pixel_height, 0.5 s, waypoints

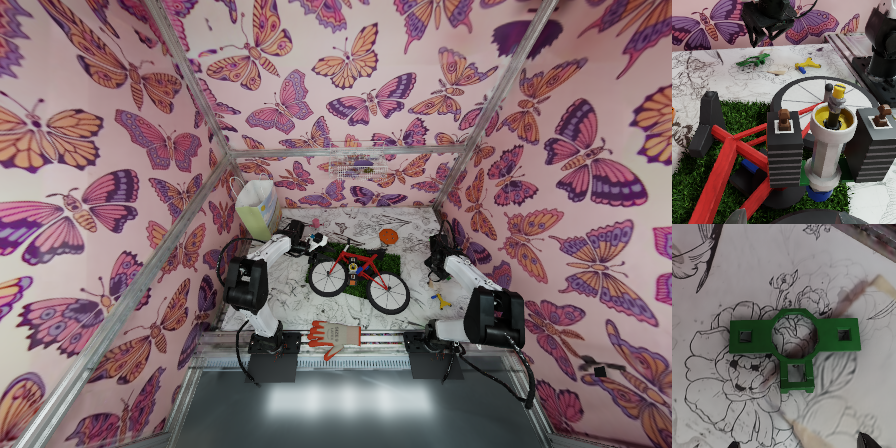R 452 798 388, 42 88 23, 54 -3 -84, 51. L -31 684 402, 96 25 -14, -15 0 -99, 41. Camera 883, -1 77 64, 100 2 0

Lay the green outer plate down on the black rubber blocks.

R438272070501500503501 L332255199500500500499
